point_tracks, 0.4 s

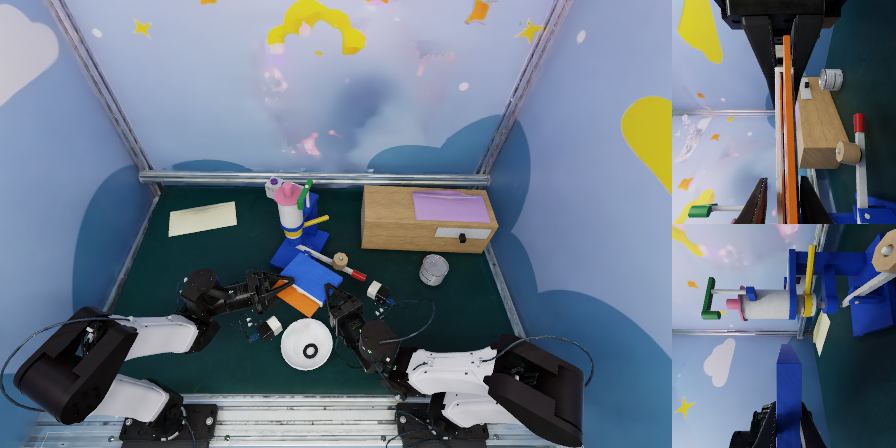R -14 152 757, -51 -66 56, 0 64 76, 14. L -106 139 765, 96 -21 20, -2 64 77, 24. Camera 880, 2 -63 -77
0: (358.4, 334.4, 0.690)
1: (329.5, 286.6, 0.744)
2: (329.8, 293.8, 0.770)
10: (237.6, 297.5, 0.741)
11: (291.1, 288.8, 0.781)
12: (289.4, 279.3, 0.748)

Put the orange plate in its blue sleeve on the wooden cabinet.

0: (360.7, 332.0, 0.692)
1: (335.8, 283.9, 0.754)
2: (335.8, 288.3, 0.769)
10: (225.2, 300.9, 0.742)
11: (278.7, 290.7, 0.788)
12: (276.5, 279.8, 0.757)
